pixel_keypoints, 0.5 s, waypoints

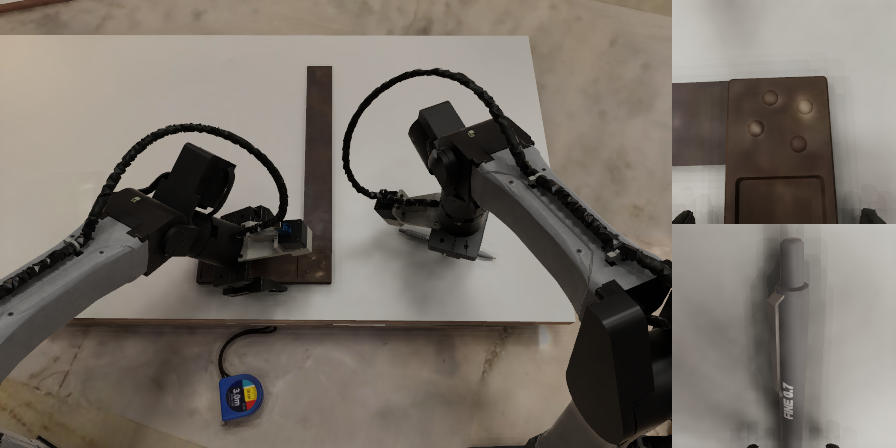R 173 27 753, 13 41 90, 32 -88 35, 30. L -80 55 739, 63 29 72, -2 93 -36, 72. Camera 792, -1 -38 -92

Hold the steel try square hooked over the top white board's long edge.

R634456439621537449629494448 L367510443435599449438499456
